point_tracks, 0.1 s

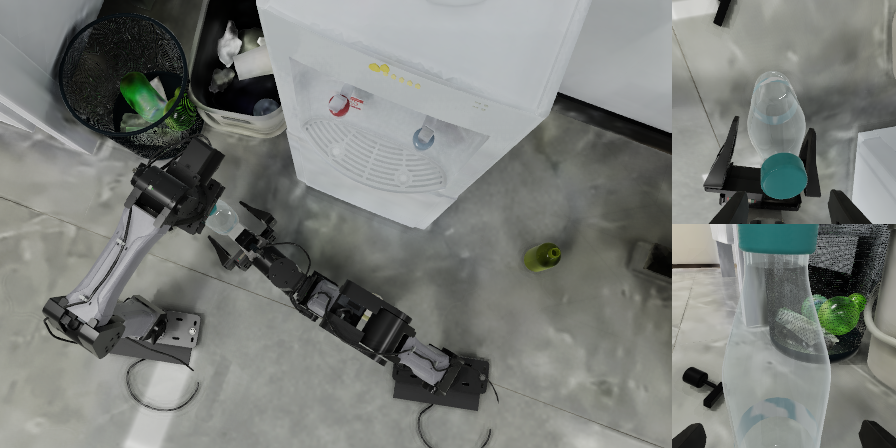R -219 -2 1357, -74 -65 15, 67 -74 9, 91. L -244 -36 1236, 6 5 100, 48 -88 1, 49. Camera 1447, 0 -14 -99
0: (271.6, 262.1, 1.339)
1: (210.2, 243.4, 1.352)
2: (247.5, 203.1, 1.362)
10: (186.0, 198.9, 1.116)
11: (213.5, 188.2, 1.236)
12: (195.6, 220.7, 1.235)

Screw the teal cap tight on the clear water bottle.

0: (263.4, 254.5, 1.345)
1: (201.7, 235.6, 1.354)
2: (239.3, 195.3, 1.364)
10: (186.0, 198.9, 1.116)
11: (213.4, 188.3, 1.236)
12: (195.7, 220.5, 1.235)
